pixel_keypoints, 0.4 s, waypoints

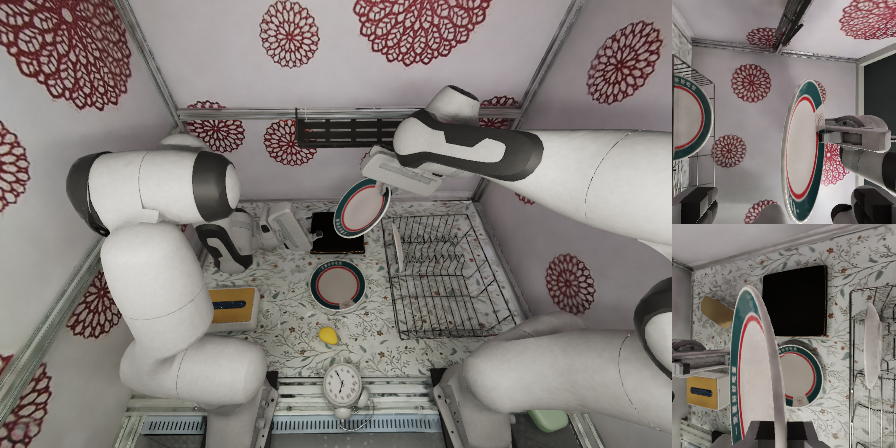R 135 -83 734, -39 60 70, 92 25 30, 4. L -66 3 834, 96 -18 -20, -27 -62 -74, 77. Camera 897, -1 -64 -76

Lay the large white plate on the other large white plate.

R577401499548452501554454498 L450511494486493516490507472
